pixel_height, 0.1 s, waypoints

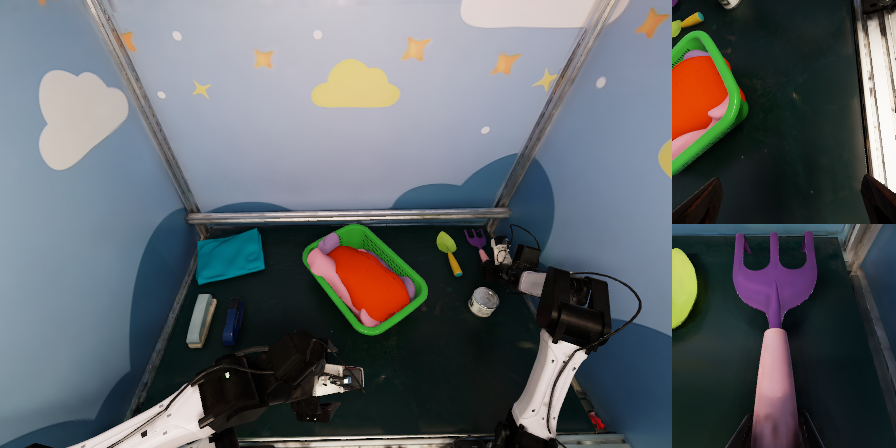R 527 829 610, -2 66 76, 100 1 1, 25. L -12 642 196, 58 76 30, 3 34 -94, 96. Camera 849, -1 71 70, 100 1 0

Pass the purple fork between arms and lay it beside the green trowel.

R487267015499500500475 L332377207500500500501
